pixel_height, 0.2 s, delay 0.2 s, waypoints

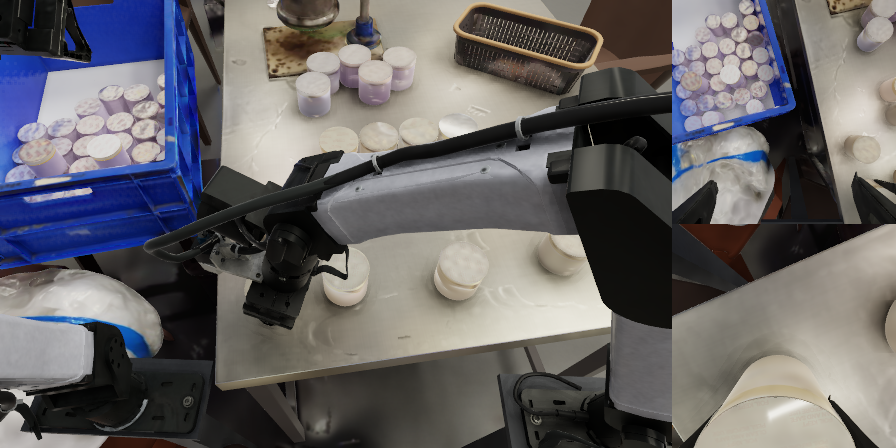R -95 533 237, -27 96 7, 25 0 97, 65. L -316 252 388, 2 86 51, 100 2 -6, 92. Camera 565, -2 83 55, 100 3 0

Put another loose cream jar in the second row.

R258269105501500504493 L035050313
